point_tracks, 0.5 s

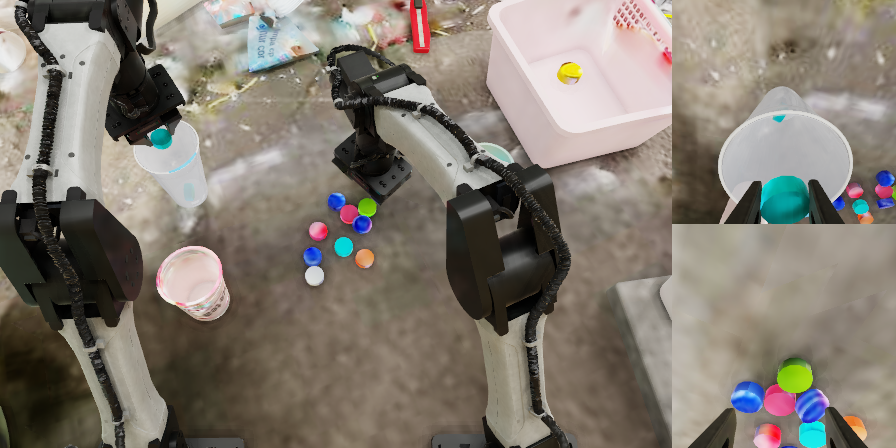R 51 -61 856, -3 37 93, 71 66 -25, 55. L -252 -129 759, -1 32 95, 83 -52 19, 28. Camera 817, 0 -41 -91
0: (375.3, 148.1, 0.745)
1: (351.3, 171.0, 0.865)
2: (385.0, 201.3, 0.847)
10: (127.8, 85.0, 0.645)
11: (173.1, 124.9, 0.764)
12: (142.5, 141.5, 0.754)

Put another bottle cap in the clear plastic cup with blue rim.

0: (376.0, 152.0, 0.745)
1: (353.6, 177.4, 0.865)
2: (387.8, 207.1, 0.843)
10: (126.8, 85.5, 0.643)
11: (169.4, 127.4, 0.760)
12: (145.2, 140.5, 0.752)
